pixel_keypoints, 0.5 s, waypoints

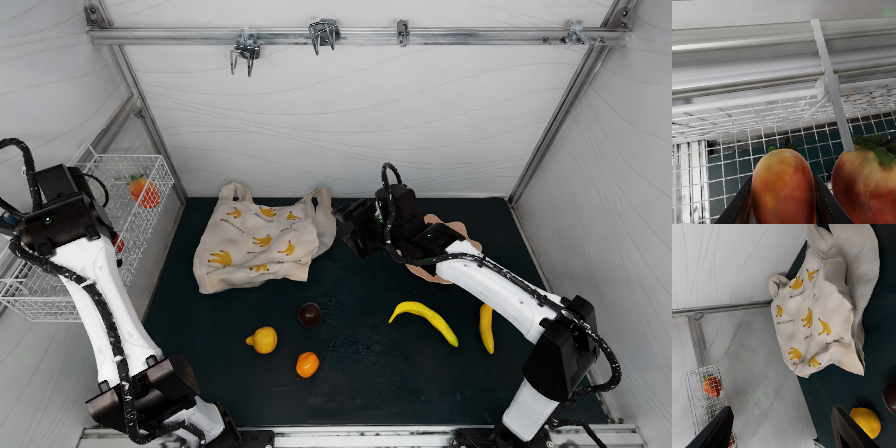R 15 4 807, -67 -12 73, 37 81 47, 70. L -475 72 649, -62 34 71, 18 -81 56, 41. Camera 902, 1 -65 -76

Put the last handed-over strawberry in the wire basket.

R547513500498476498513527502 L249529494251537494235576502
